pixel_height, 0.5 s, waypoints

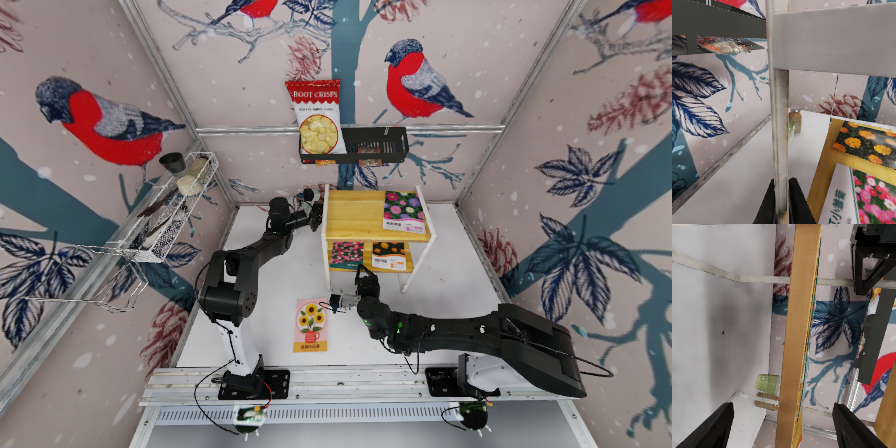R 77 639 324, -18 22 96, -7 -98 21, 66. L -22 553 538, 91 0 41, 41 0 -91, 8. Camera 796, 0 76 65, 100 0 0

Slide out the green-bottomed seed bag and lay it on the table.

R355268127499494501501 L330209244500500500496
